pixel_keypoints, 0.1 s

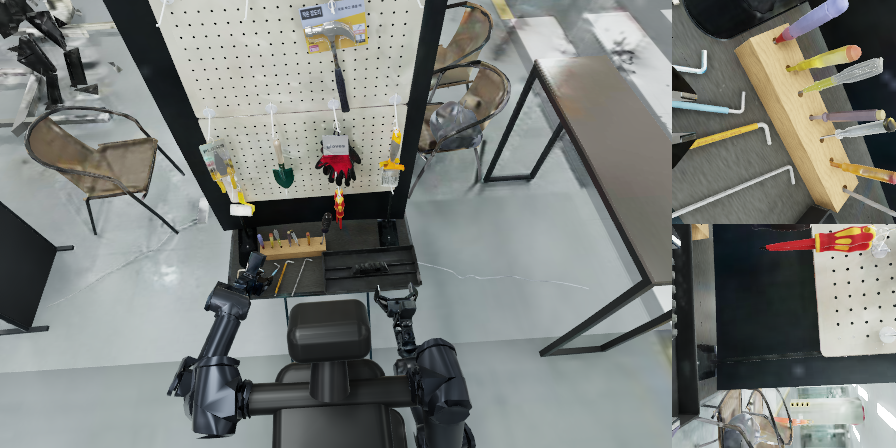R 200 203 1415, -11 -81 58, 99 -6 10, 107. L -262 202 1514, 28 -10 96, 90 38 -22, 24. Camera 1448, -3 -55 -84

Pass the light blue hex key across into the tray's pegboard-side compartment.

L416584512435581511428576511
